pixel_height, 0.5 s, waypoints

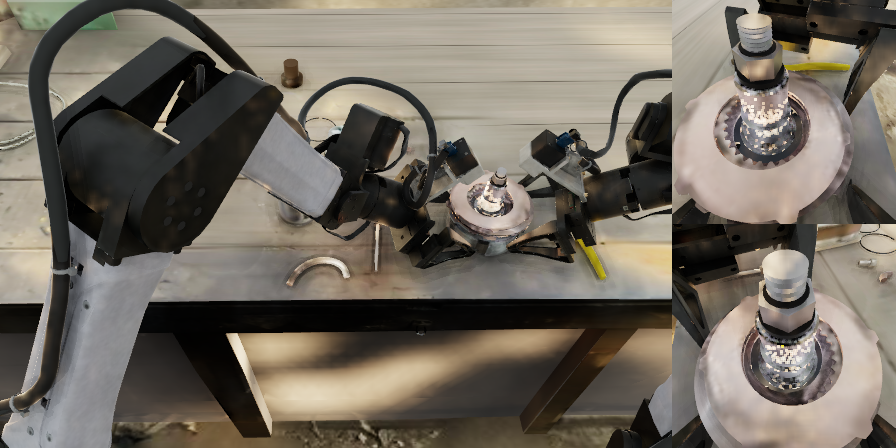R 245 537 444, -79 59 17, 23 3 97, 92. L 161 539 438, 86 50 11, 15 -3 -99, 91. Camera 568, 0 78 63, 100 0 0

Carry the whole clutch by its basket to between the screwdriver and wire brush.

R590189102499521487500 L414180112501475506501
